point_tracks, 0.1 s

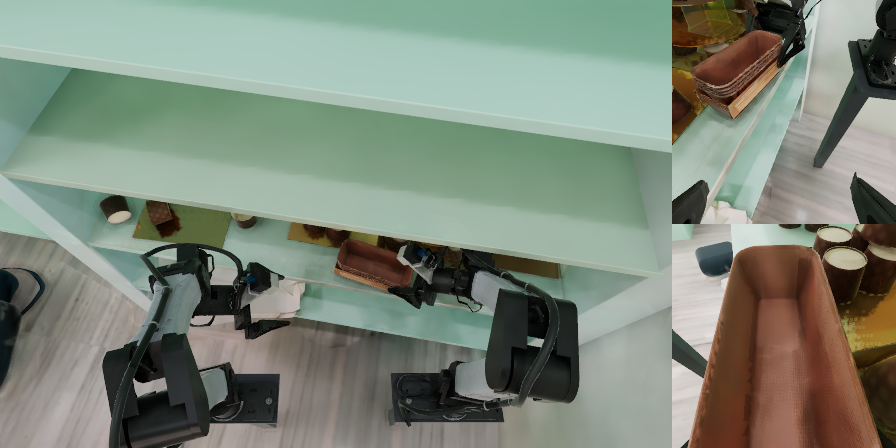R 143 116 930, -79 -4 61, 39 -81 45, 77. L -112 155 832, 88 9 46, 16 86 -48, 92. Camera 917, 2 -48 -88
0: (449.5, 281.6, 0.857)
1: (391.8, 293.6, 0.909)
2: (405.4, 257.0, 0.952)
10: (221.1, 299.7, 0.776)
11: (283.6, 327.1, 0.805)
12: (278.2, 274.7, 0.858)

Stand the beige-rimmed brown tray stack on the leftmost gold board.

0: (448.4, 284.3, 0.858)
1: (391.7, 295.0, 0.911)
2: (403.9, 261.8, 0.952)
10: (221.1, 299.9, 0.776)
11: (283.6, 327.2, 0.805)
12: (278.2, 274.8, 0.858)
